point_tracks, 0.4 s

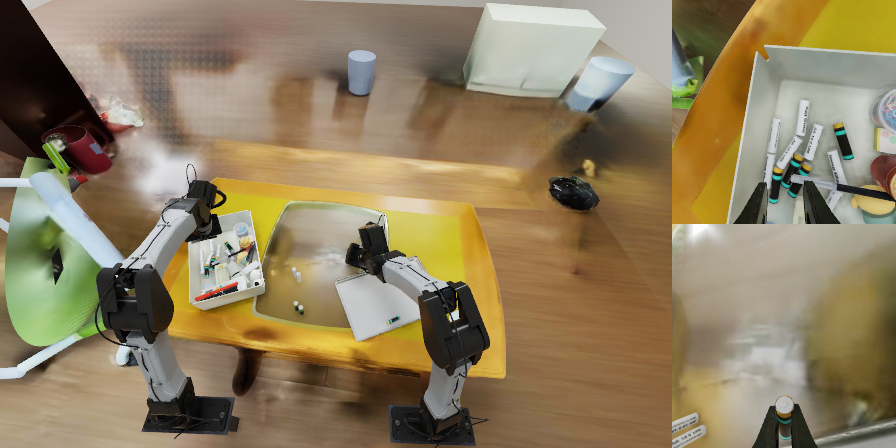R 55 105 949, -34 2 94, 89 33 32, 10. L -425 33 904, -39 26 88, 86 -24 45, 25. Camera 887, 2 -62 -79
0: (368.7, 258.8, 0.836)
1: (348.5, 254.1, 0.944)
2: (356.3, 256.7, 0.954)
10: (200.9, 224.6, 0.798)
11: (209.7, 232.7, 0.914)
12: (194.6, 236.3, 0.894)

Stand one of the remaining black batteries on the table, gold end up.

0: (357.0, 256.2, 0.883)
1: (339.4, 238.9, 0.979)
2: (344.7, 237.9, 0.986)
10: (200.8, 224.6, 0.798)
11: (209.5, 232.7, 0.914)
12: (194.7, 236.2, 0.894)
